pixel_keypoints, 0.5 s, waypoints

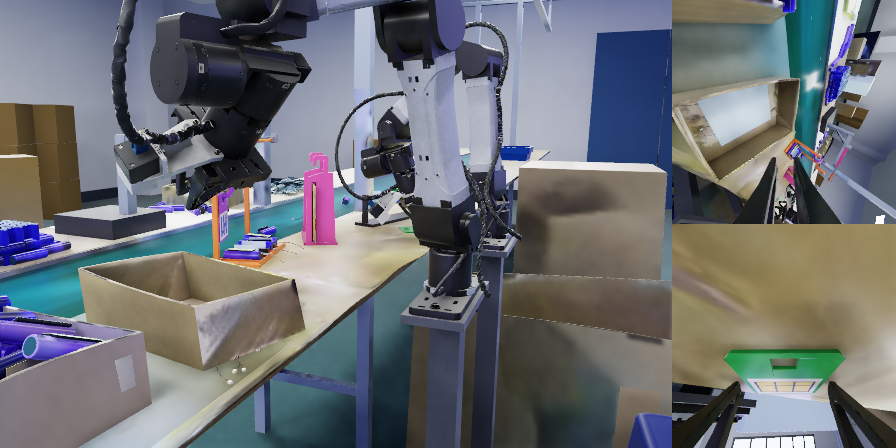R 210 1 1382, 34 92 21, -13 -18 98, 86. L -160 -33 630, -54 60 58, -59 -77 25, 19. Camera 258, 0 -98 -18

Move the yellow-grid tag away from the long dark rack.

R572433500592507506582497493 L402339499345434500366477498
